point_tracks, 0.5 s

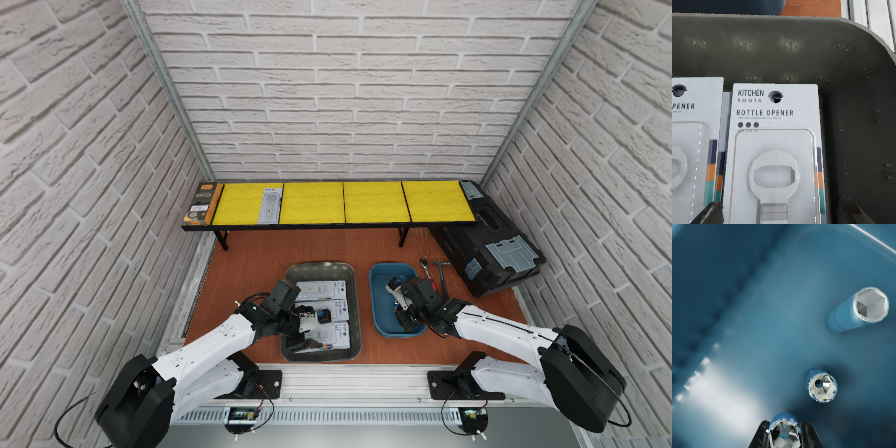R 202 279 870, -30 24 92, 80 -47 38, 18. L -54 318 789, 65 47 60, 5 76 -64, 59. Camera 886, 1 -63 -78
0: (420.9, 313.3, 0.760)
1: (394.7, 314.5, 0.863)
2: (403.1, 307.5, 0.878)
10: (286.2, 322.9, 0.717)
11: (317.6, 347.5, 0.763)
12: (317.5, 319.6, 0.814)

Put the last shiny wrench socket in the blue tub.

0: (420.9, 313.3, 0.760)
1: (395.1, 314.1, 0.864)
2: (402.7, 307.8, 0.877)
10: (287.4, 323.4, 0.729)
11: (318.6, 347.0, 0.776)
12: (318.1, 319.5, 0.827)
